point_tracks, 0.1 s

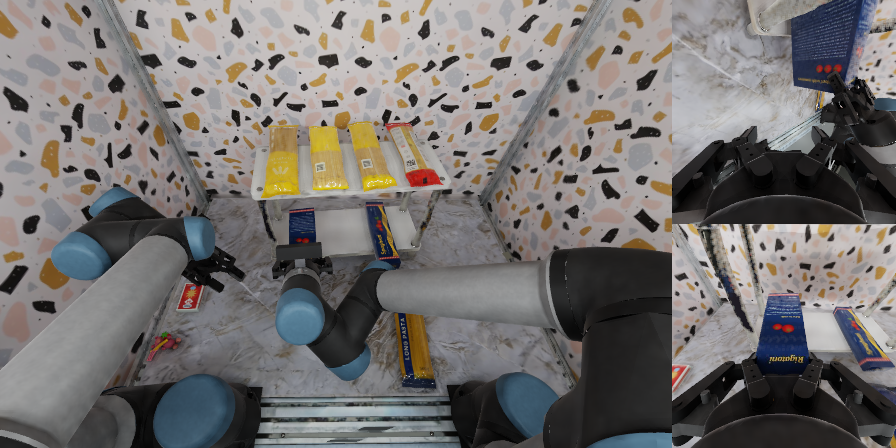R -83 89 695, -9 -20 97, 99 -7 8, 62. L -255 142 650, 64 64 43, 76 -41 -51, 85. Camera 794, 2 -64 -77
0: (302.4, 276.9, 0.578)
1: (287.7, 259.9, 0.692)
2: (319.6, 257.2, 0.698)
10: (186.9, 253.7, 0.598)
11: (243.1, 276.3, 0.623)
12: (219.0, 289.0, 0.677)

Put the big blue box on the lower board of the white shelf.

0: (303.7, 253.4, 0.621)
1: (296.8, 240.4, 0.736)
2: (312.8, 239.2, 0.739)
10: (187.0, 253.6, 0.598)
11: (243.1, 276.3, 0.623)
12: (219.0, 289.0, 0.677)
